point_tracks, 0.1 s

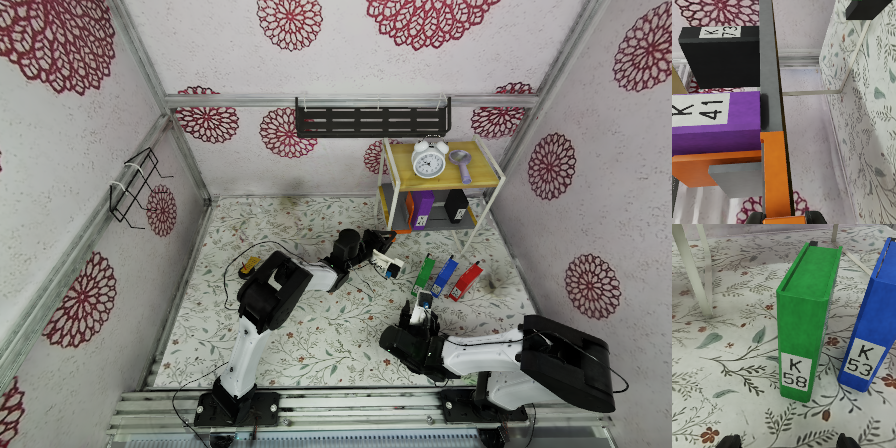R 230 236 848, 20 -48 85, 98 16 -14, 50. L 168 40 907, 83 -36 42, -8 67 74, 18. Camera 880, 0 -64 -77
0: (418.0, 341.2, 0.746)
1: (404.2, 304.3, 0.853)
2: (429.2, 309.2, 0.843)
10: (359.5, 252.6, 0.857)
11: (389.7, 240.9, 0.921)
12: (392.4, 233.0, 0.894)

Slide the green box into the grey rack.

0: (412.1, 327.2, 0.772)
1: (403.5, 292.3, 0.878)
2: (427.3, 300.0, 0.865)
10: (359.6, 252.6, 0.857)
11: (390.3, 239.4, 0.916)
12: (391.9, 234.6, 0.899)
